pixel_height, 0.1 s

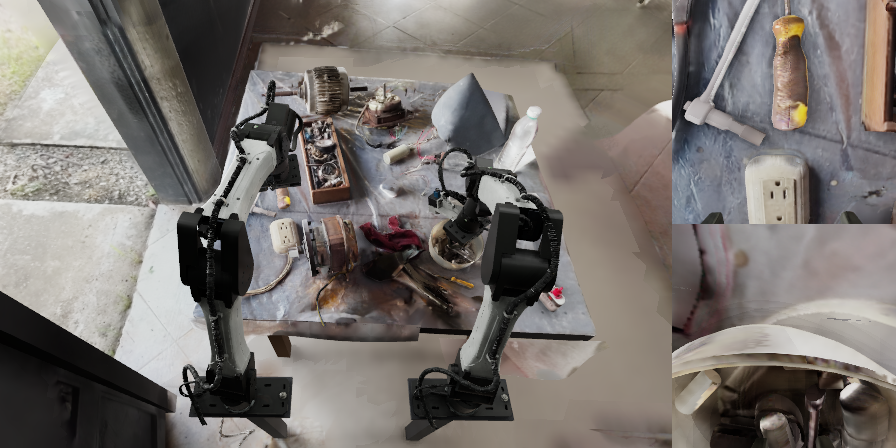R 296 865 514, -8 100 2, 77 5 64, 22. L -145 736 605, -9 93 36, 98 2 20, 53. Camera 884, -1 83 55, 100 1 0

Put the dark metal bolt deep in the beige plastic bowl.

R460235048502501498499 L279184145499500500501
